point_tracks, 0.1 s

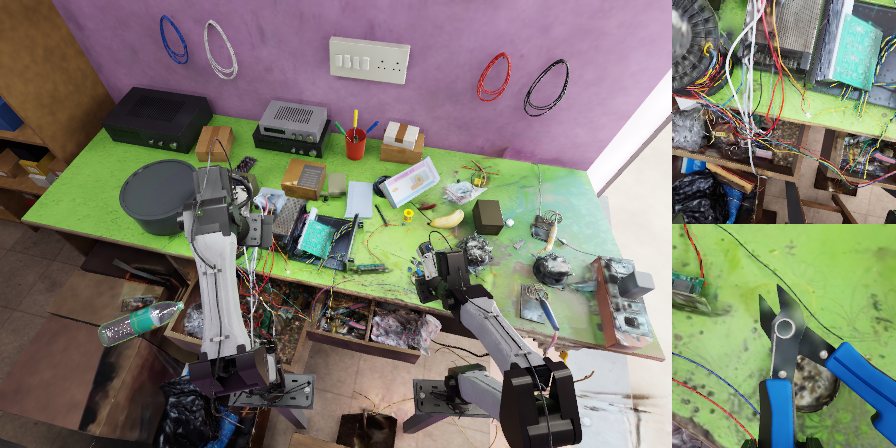R 243 156 984, -14 0 99, 95 -27 14, 24. L -200 23 813, 4 14 99, 100 1 -4, 92. Camera 983, -2 -57 -82
0: (443.5, 288.7, 0.865)
1: (416.9, 283.2, 0.981)
2: (431.6, 278.6, 0.987)
10: (230.5, 227.2, 0.695)
11: (272.6, 234.1, 0.811)
12: (223.9, 233.8, 0.816)

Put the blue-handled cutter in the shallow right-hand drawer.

0: (437.1, 316.6, 0.847)
1: (407.0, 305.4, 0.957)
2: (412.7, 301.2, 0.962)
10: (230.5, 227.2, 0.695)
11: (272.6, 234.0, 0.811)
12: (223.8, 233.7, 0.816)
